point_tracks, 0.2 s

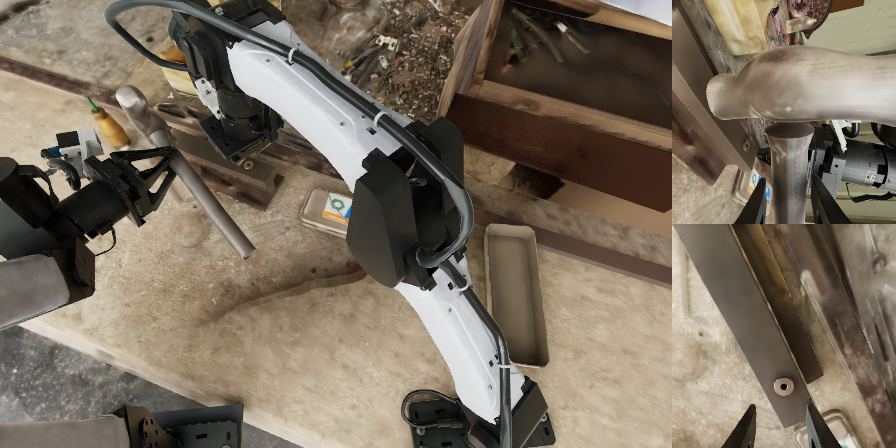R -149 -116 569, -21 28 94, 74 -58 34, 33. L -241 -91 500, 58 -64 50, 25 -45 -86, 29. Camera 562, 4 -46 -89
0: (241.8, 110.4, 0.456)
1: (231.8, 161.7, 0.560)
2: (258.8, 145.2, 0.577)
10: (91.5, 212.7, 0.439)
11: (166.5, 150.5, 0.479)
12: (172.2, 171.2, 0.521)

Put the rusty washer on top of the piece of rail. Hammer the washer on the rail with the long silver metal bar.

0: (240.7, 111.0, 0.461)
1: (231.7, 162.7, 0.564)
2: (258.7, 146.1, 0.582)
10: (91.4, 212.6, 0.439)
11: (168.3, 157.1, 0.491)
12: (170.6, 165.4, 0.508)
